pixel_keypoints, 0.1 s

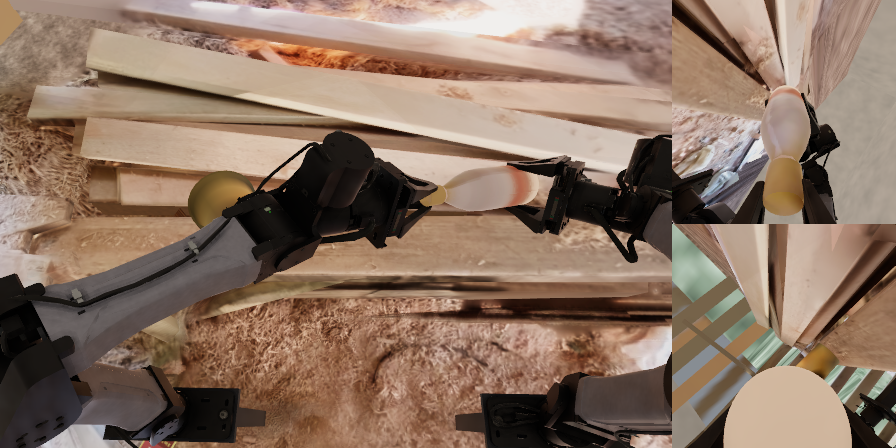R 278 -61 700, -78 -29 55, -6 92 39, 62. L 122 -38 610, 84 -14 53, 20 -83 -53, 27. Camera 763, -5 -41 -91

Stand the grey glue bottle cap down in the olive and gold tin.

R757472498676423508670461486 L521475503594440508586474499
